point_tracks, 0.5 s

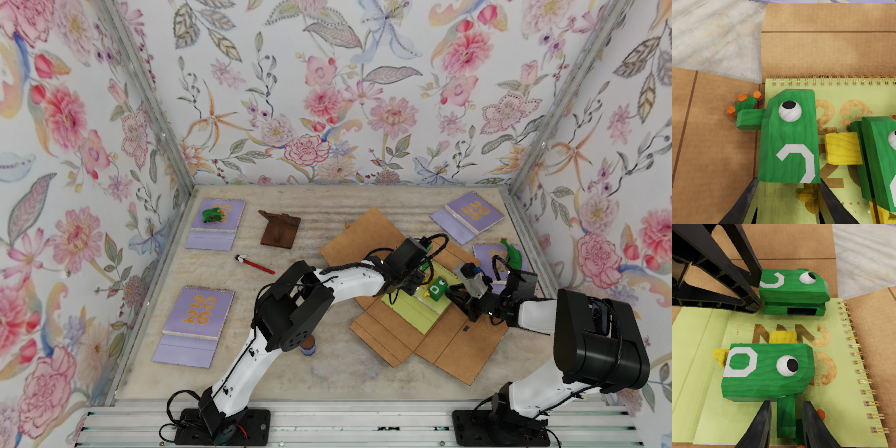R 317 187 941, -63 -12 77, 69 -54 48, 21. L 212 140 965, 47 10 88, 72 54 -44, 35. Camera 878, 1 -64 -77
0: (494.3, 305.0, 0.848)
1: (447.5, 296.8, 0.931)
2: (455.4, 287.2, 0.951)
10: (398.3, 275.1, 0.859)
11: (419.5, 279.5, 0.953)
12: (403.5, 267.8, 0.977)

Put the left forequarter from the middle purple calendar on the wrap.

10: (395.3, 283.7, 0.856)
11: (411.9, 282.5, 0.957)
12: (406.0, 278.4, 0.966)
